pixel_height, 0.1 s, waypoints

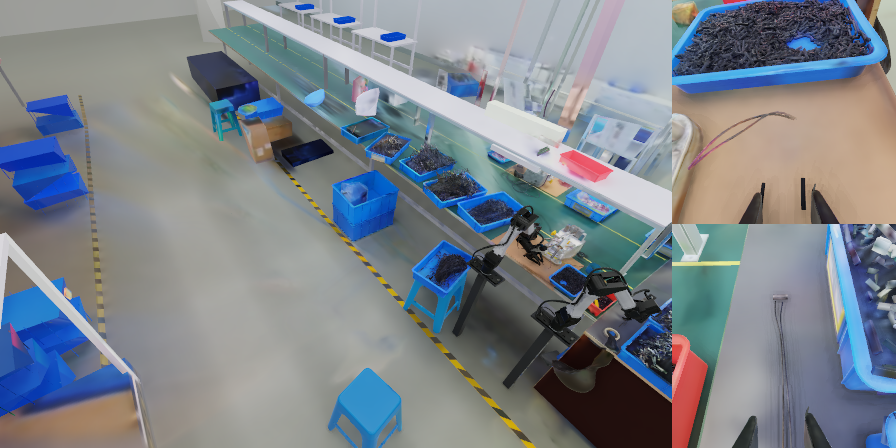R 1596 1550 1018, 69 57 45, 54 1 -84, 25. L 1306 1633 1436, 53 47 -71, -83 14 -53, 26. Camera 1645, 0 67 74, 100 0 0

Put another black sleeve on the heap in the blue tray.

R636311094501500499501 L539265000496499507493
